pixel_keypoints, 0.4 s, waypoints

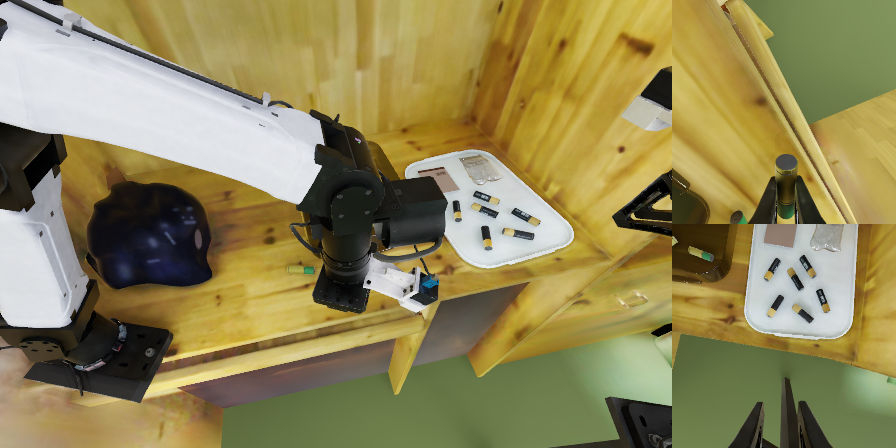R 321 -11 301, -11 23 97, 93 -31 18, 26. L 19 116 435, 4 66 75, -28 73 -62, 13. Camera 439, -7 -66 -75

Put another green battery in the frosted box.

R919412500782495499818474501 L501441440505542462508525444
